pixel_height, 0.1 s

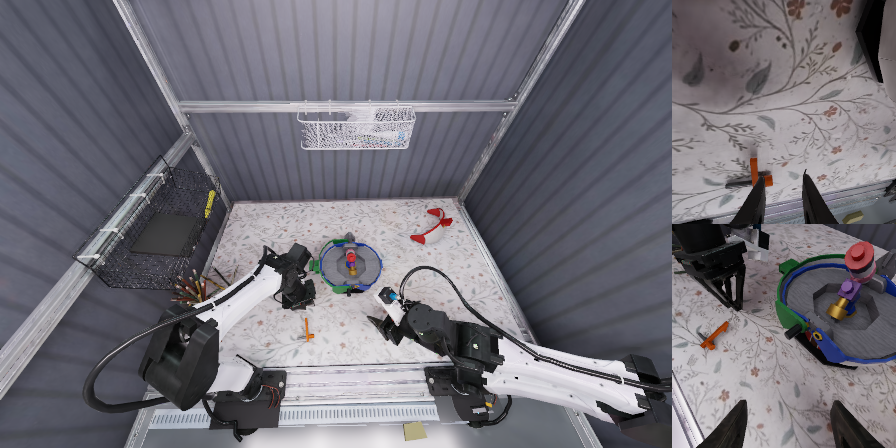R 112 642 217, -64 54 55, 66 0 75, 59. L -95 724 261, 29 96 -5, 94 -27 22, 24. Camera 792, -1 77 64, 100 1 0

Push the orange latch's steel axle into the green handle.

R377310149500500500501 L304316065480510511499
